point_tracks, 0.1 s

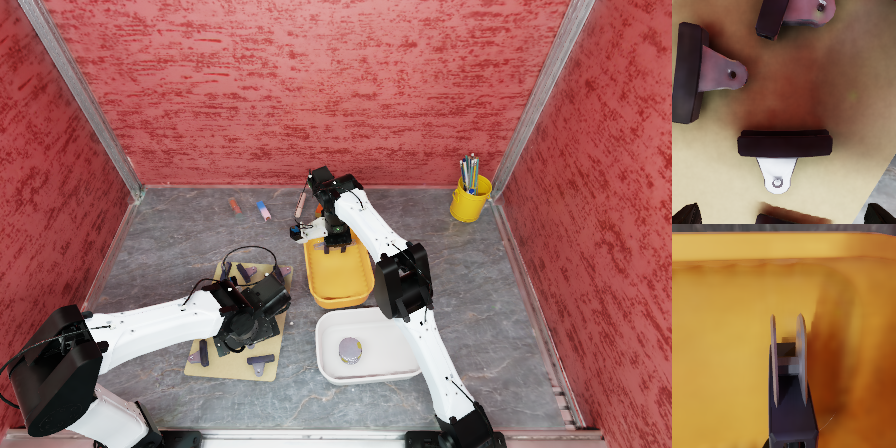R -1 46 1019, -1 47 89, -15 -88 46, 7. L -198 247 855, -13 39 91, 92 -31 26, 79. Camera 888, 0 -63 -77
0: (336.4, 219.7, 0.912)
1: (336.5, 245.6, 1.012)
2: (335.0, 236.5, 1.025)
10: (243.0, 326.2, 0.745)
11: (269.1, 325.6, 0.868)
12: (226.3, 342.3, 0.842)

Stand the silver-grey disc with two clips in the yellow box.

0: (335.4, 222.7, 0.922)
1: (335.6, 247.4, 1.022)
2: (334.6, 240.8, 1.032)
10: (243.0, 326.2, 0.745)
11: (269.3, 325.5, 0.868)
12: (226.1, 342.4, 0.842)
